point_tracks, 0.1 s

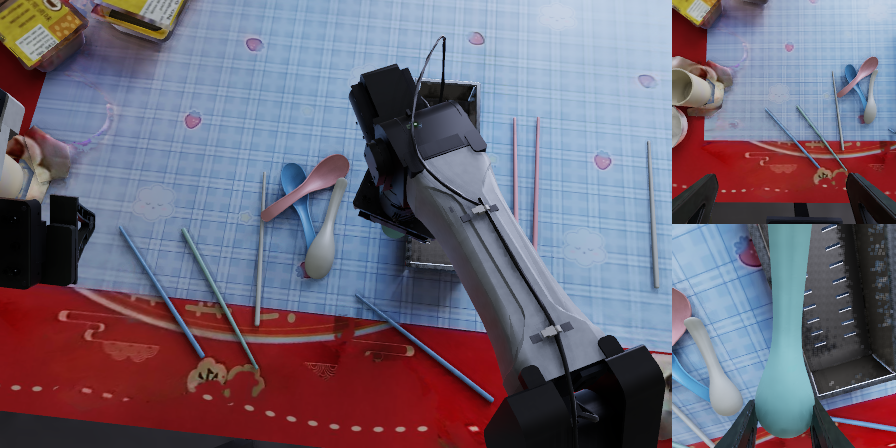R 81 -11 694, 5 22 97, 91 38 -13, 38. L -263 -5 473, 5 -18 98, 99 11 -3, 92. Camera 754, -1 -30 -95
0: (406.8, 188.4, 0.577)
1: (378.3, 206.9, 0.697)
2: (420.6, 224.3, 0.690)
10: (-75.1, 249.9, 0.356)
11: (96.9, 225.0, 0.472)
12: (-29.5, 210.9, 0.475)

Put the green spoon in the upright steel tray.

0: (465.4, 187.0, 0.585)
1: (434.8, 219.1, 0.700)
2: (450.3, 220.8, 0.700)
10: (-75.2, 249.8, 0.355)
11: (96.9, 224.9, 0.472)
12: (-29.5, 210.8, 0.475)
